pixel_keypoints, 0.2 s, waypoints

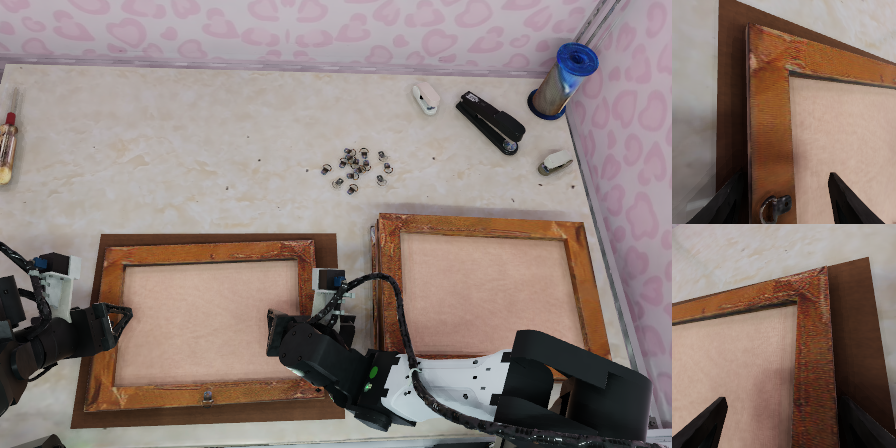R -59 144 846, -42 -34 84, 88 8 47, 87. L -347 142 824, 32 -13 94, 92 -18 -34, 65. Camera 863, 9 -43 -90

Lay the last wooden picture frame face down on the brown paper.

R502694484436631477493630483 L202675485290630487250640486
